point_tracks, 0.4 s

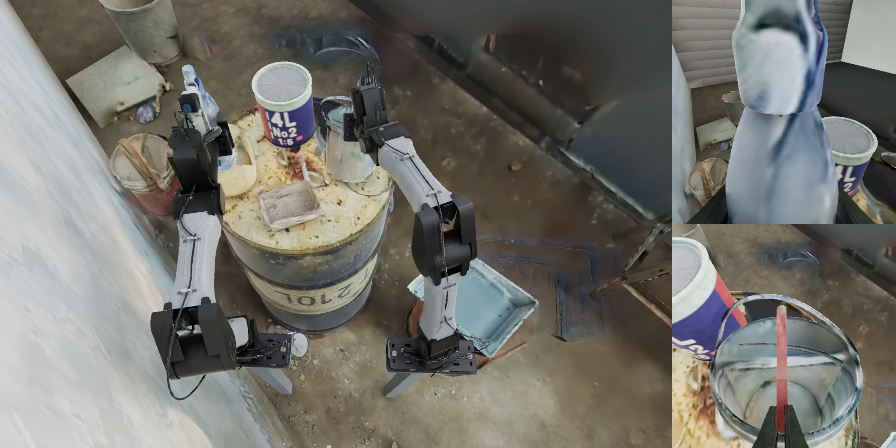R 59 -259 1007, -10 -40 91, 99 -3 10, 7. L -277 -227 848, -14 -82 55, 99 -13 6, 61. Camera 1861, 0 -47 -88
0: (367.7, 130.1, 0.898)
1: (354.2, 121.3, 1.006)
2: (364.6, 121.3, 1.009)
10: (203.2, 158.6, 0.781)
11: (225.0, 115.3, 0.851)
12: (186.3, 119.5, 0.845)

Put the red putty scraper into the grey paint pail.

0: (365.1, 143.2, 0.884)
1: (352.6, 133.0, 0.992)
2: (360.6, 132.9, 0.994)
10: (203.2, 158.6, 0.781)
11: (215.6, 116.3, 0.849)
12: (195.8, 118.5, 0.847)
